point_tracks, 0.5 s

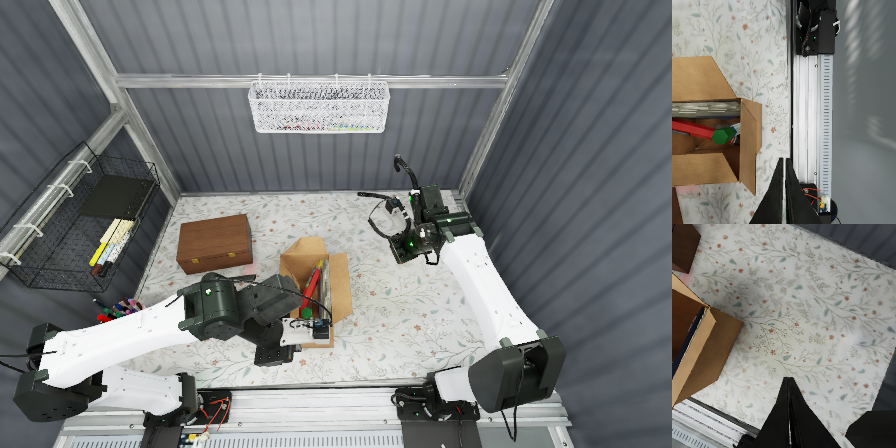R 158 62 783, -23 22 95, 88 -36 30, 0. L -82 257 632, 42 58 70, 0 77 -64, 0. Camera 877, 0 -64 -77
0: (420.3, 240.5, 0.669)
1: (394.0, 249.6, 0.780)
2: (400.3, 246.7, 0.786)
10: (262.8, 327.7, 0.548)
11: (296.1, 352.5, 0.625)
12: (296.9, 342.7, 0.638)

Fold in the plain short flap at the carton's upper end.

0: (420.3, 240.6, 0.669)
1: (394.0, 249.6, 0.780)
2: (400.3, 246.7, 0.786)
10: (276.3, 316.8, 0.591)
11: (304.8, 340.4, 0.671)
12: (305.1, 331.4, 0.684)
